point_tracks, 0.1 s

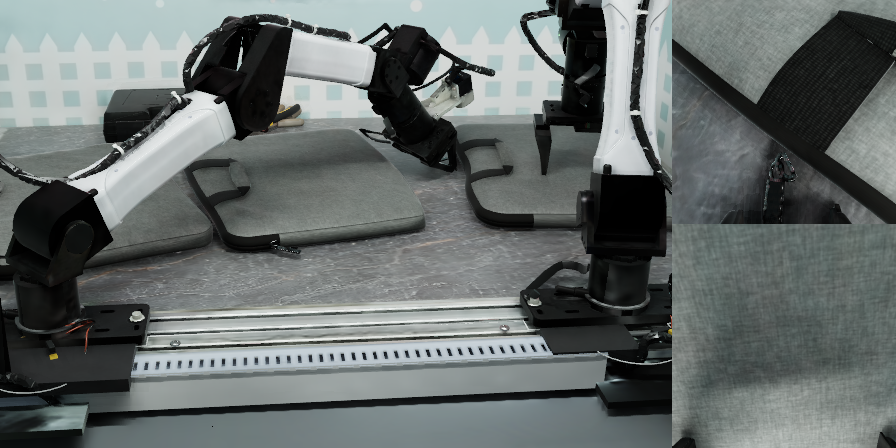R 345 -84 1328, 1 89 47, 99 4 -10, 78. L 162 -101 1434, 48 47 74, 62 41 -67, 40. Camera 502, 0 -91 -40
0: (583.8, 86.9, 1.272)
1: (539.9, 165.0, 1.333)
2: (609.1, 167.3, 1.323)
10: (406.6, 116.6, 1.346)
11: (453.0, 166.5, 1.414)
12: (426.4, 152.6, 1.454)

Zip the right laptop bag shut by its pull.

0: (582.1, 105.6, 1.276)
1: (537.6, 184.5, 1.328)
2: (606.6, 188.0, 1.319)
10: (406.1, 123.6, 1.352)
11: (451.5, 172.3, 1.422)
12: (423.9, 158.5, 1.462)
